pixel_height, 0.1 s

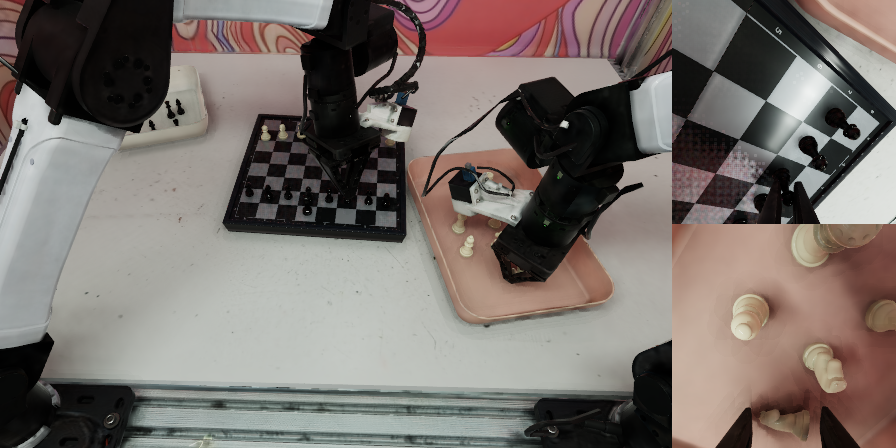R 230 462 337, 1 99 14, 67 -11 74, 41. L 14 438 447, 14 97 -22, 51 -26 -82, 7. Camera 483, 0 75 66, 100 0 0

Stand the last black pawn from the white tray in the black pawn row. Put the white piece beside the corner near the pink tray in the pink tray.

R525261033499500499499 L347186049500499499496
